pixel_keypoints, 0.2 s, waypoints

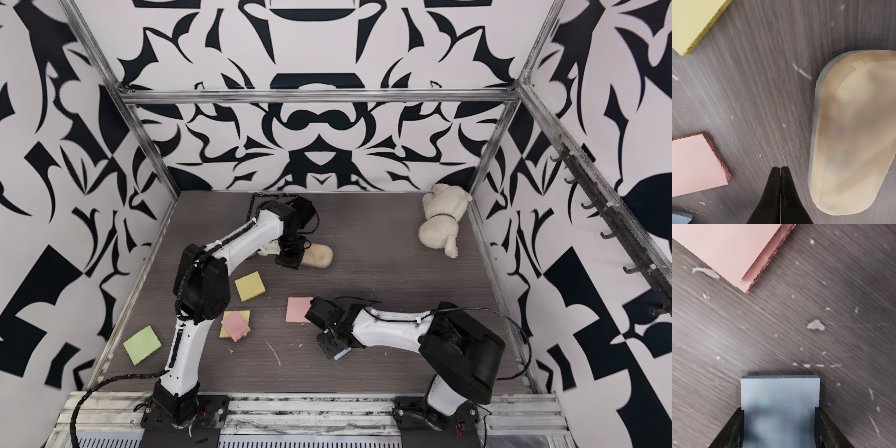R -6 323 872, -17 43 89, 81 -45 37, 50. L -127 122 960, 2 59 81, 22 -79 58, 0. Camera 901, 0 -62 -78

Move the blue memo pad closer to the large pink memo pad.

R504663509490673519501662504
